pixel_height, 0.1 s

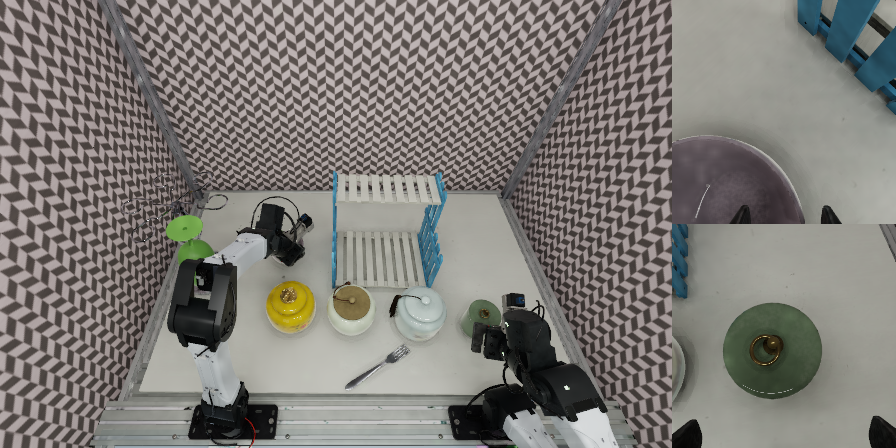R 384 753 298, 17 72 68, 98 -8 -16, 94. L -119 819 575, 34 83 45, 73 7 -68, 40. Camera 882, 0 77 64, 100 0 0

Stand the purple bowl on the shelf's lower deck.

R496327136504498503501 L298254050498500501499
